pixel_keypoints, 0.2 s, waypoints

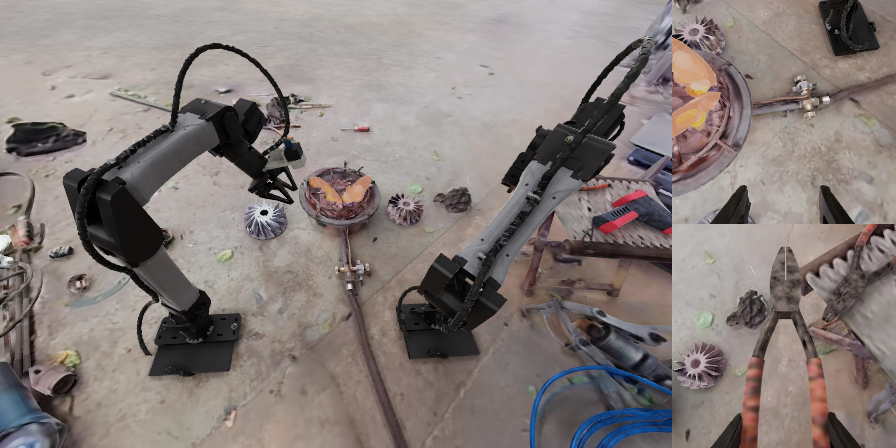R 413 -85 576, 37 2 93, 79 52 -33, 50. L -111 -75 646, 66 55 51, -11 74 -66, 45. Camera 715, 3 -65 -76

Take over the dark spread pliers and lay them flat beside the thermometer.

R722418513701427493727450488 L415406500452470496458441504
